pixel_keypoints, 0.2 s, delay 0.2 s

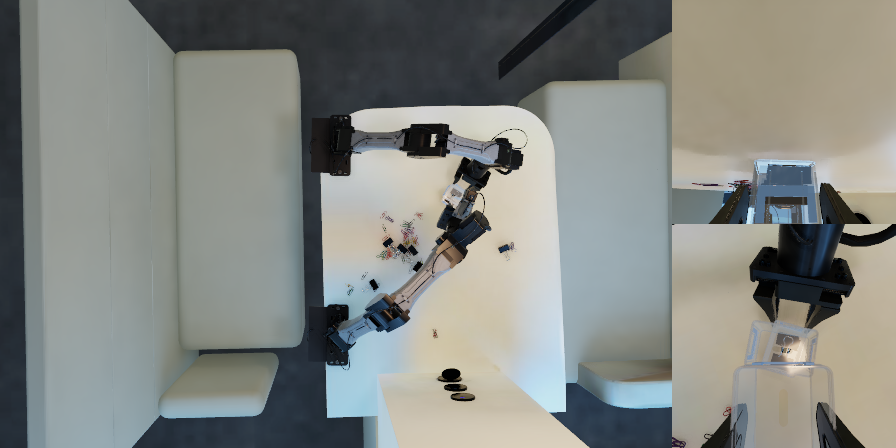R 367 -44 1855, 17 -52 84, 93 35 2, 47. L 408 -124 1983, -31 48 82, 86 51 2, 47. Camera 2005, 2 0 -100

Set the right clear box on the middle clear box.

R621504495614468495631478494 L643413500632450500617437500
